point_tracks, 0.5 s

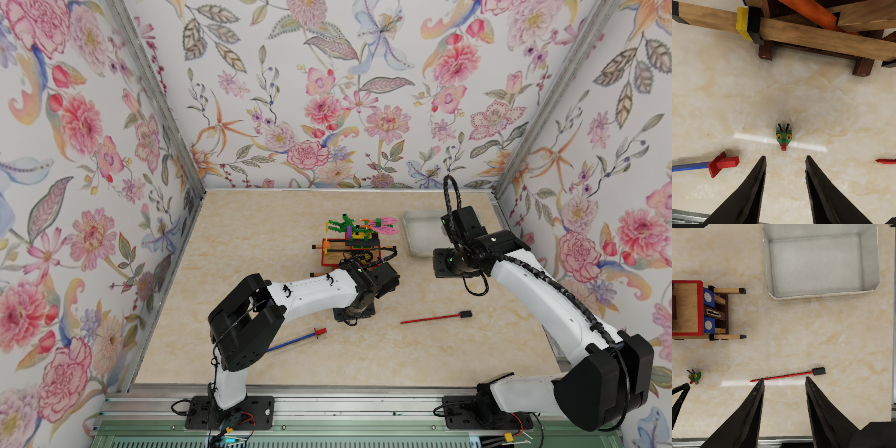R 280 111 817, 0 25 97, 100 1 0, 40. L 38 235 864, -5 41 91, 99 -11 11, 39. Camera 876, 1 -64 -77
0: (462.9, 260.3, 0.701)
1: (433.1, 267.0, 0.817)
2: (456.3, 267.1, 0.817)
10: (354.8, 301.9, 0.755)
11: (360.8, 308.8, 0.867)
12: (339.3, 311.9, 0.861)

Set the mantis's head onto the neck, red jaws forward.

0: (462.9, 260.4, 0.701)
1: (433.0, 267.1, 0.817)
2: (456.4, 267.2, 0.817)
10: (352.8, 306.2, 0.785)
11: (359.0, 312.6, 0.897)
12: (338.0, 315.5, 0.890)
